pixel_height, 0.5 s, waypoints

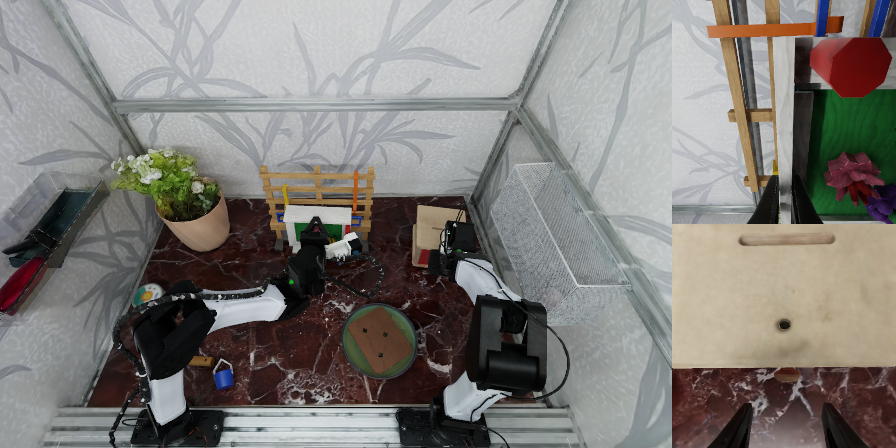R 296 806 507, 9 84 54, 98 0 -17, 47. L -58 653 537, 1 0 100, -1 100 0, 7. Camera 898, -1 78 63, 100 1 0

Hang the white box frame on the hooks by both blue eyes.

R442264092500500500499 L317222242502498498493
